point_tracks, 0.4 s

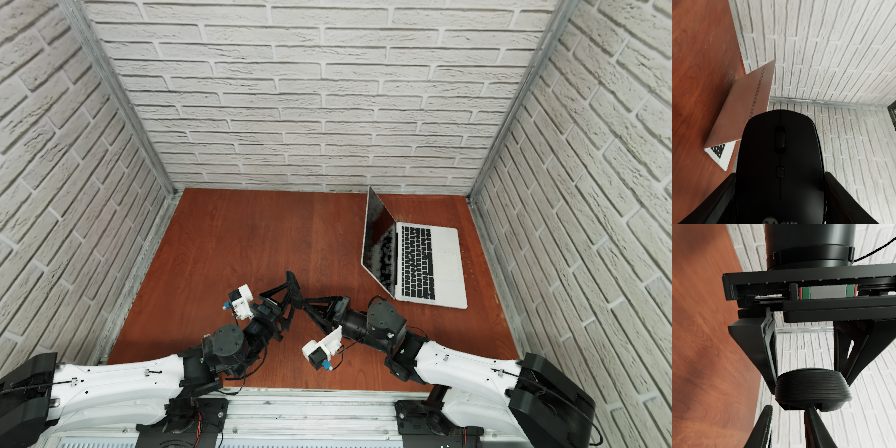R -61 186 717, -91 -29 31, -2 -71 -71, 21. L -103 160 719, 54 -62 57, -3 -69 -73, 58. Camera 882, 2 -63 -78
0: (358.4, 326.7, 0.680)
1: (309.8, 310.8, 0.731)
2: (308.4, 301.3, 0.702)
10: (254.3, 338.0, 0.651)
11: (288.1, 285.0, 0.690)
12: (292.7, 302.9, 0.747)

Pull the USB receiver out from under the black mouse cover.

0: (357.8, 325.7, 0.679)
1: (308.6, 311.0, 0.729)
2: (307.2, 301.6, 0.699)
10: (255.1, 339.8, 0.652)
11: (290.8, 288.8, 0.695)
12: (294.0, 305.1, 0.746)
